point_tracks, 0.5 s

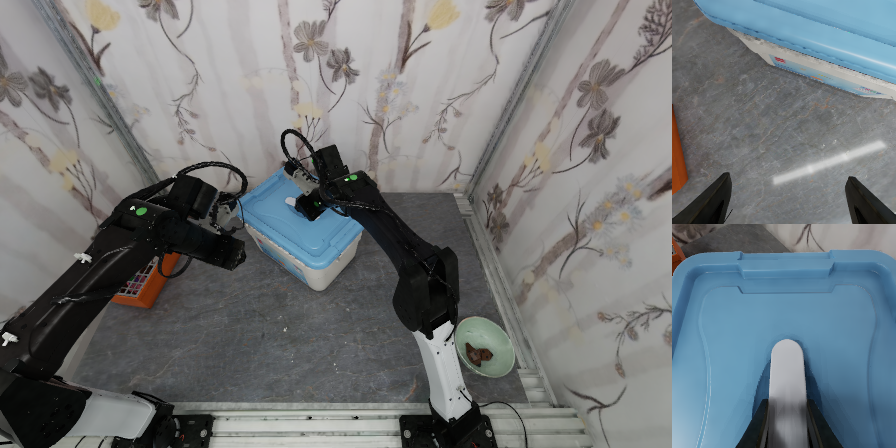R -92 -52 801, -57 11 82, 61 -61 50, 26. L -252 65 679, 13 28 95, 94 27 -21, 82. Camera 803, 1 -63 -77
0: (326.0, 196.7, 0.702)
1: (296.1, 209.7, 0.789)
2: (307.6, 199.9, 0.812)
10: (195.3, 240.7, 0.564)
11: (245.4, 259.1, 0.668)
12: (206.7, 246.2, 0.689)

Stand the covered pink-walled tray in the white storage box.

0: (324.8, 204.2, 0.732)
1: (300.2, 215.4, 0.826)
2: (305.1, 211.4, 0.836)
10: (195.3, 240.7, 0.564)
11: (245.5, 259.1, 0.668)
12: (206.6, 246.2, 0.689)
